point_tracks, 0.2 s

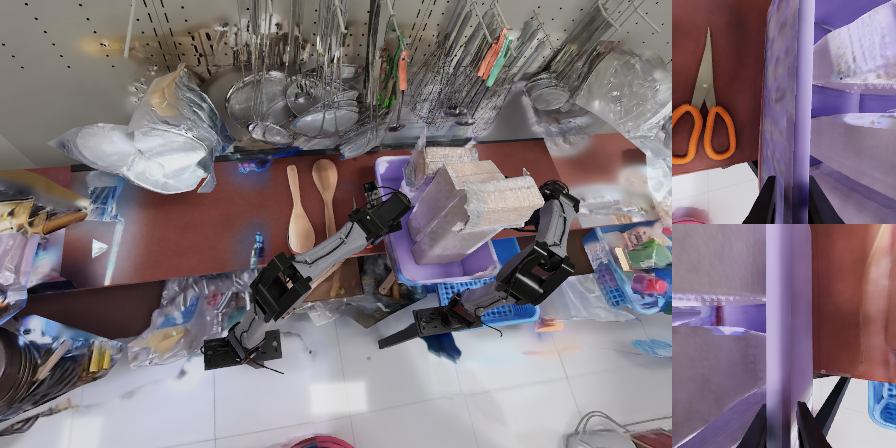R 428 -21 1118, -64 1 77, 76 18 63, 20. L 144 -9 1078, 29 -9 95, 91 -29 -30, 21. Camera 1121, 13 -39 -91
0: (519.9, 215.9, 1.026)
1: (475.6, 215.7, 1.106)
2: (482.5, 218.2, 1.131)
10: (378.3, 224.6, 0.964)
11: (392.6, 218.9, 1.072)
12: (379.3, 223.0, 1.084)

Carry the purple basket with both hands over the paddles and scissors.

0: (514.2, 215.9, 1.016)
1: (471.8, 212.6, 1.101)
2: (475.2, 213.7, 1.114)
10: (364.2, 225.2, 0.920)
11: (376.7, 216.6, 1.031)
12: (369.9, 218.7, 1.037)
